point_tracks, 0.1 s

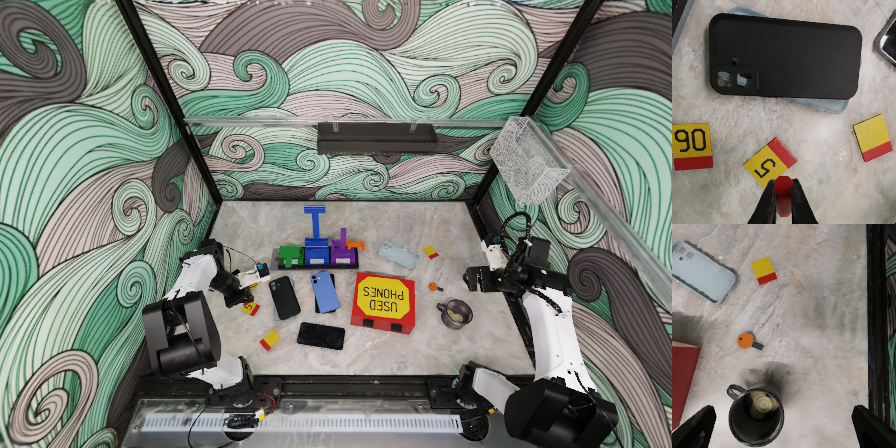R 422 153 791, -3 14 99, 100 -5 3, 93. L -270 231 857, 33 56 76, 45 62 -65, 12. Camera 894, 1 -64 -77
0: (509.2, 279.7, 0.672)
1: (462.9, 278.0, 0.789)
2: (501.3, 275.9, 0.793)
10: (225.2, 282.8, 0.765)
11: (251.1, 301.9, 0.846)
12: (248.5, 293.8, 0.867)

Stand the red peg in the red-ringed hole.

0: (509.1, 279.8, 0.672)
1: (462.8, 278.1, 0.789)
2: (501.2, 276.1, 0.793)
10: (218.7, 265.1, 0.788)
11: (254.6, 270.9, 0.874)
12: (252.6, 266.2, 0.885)
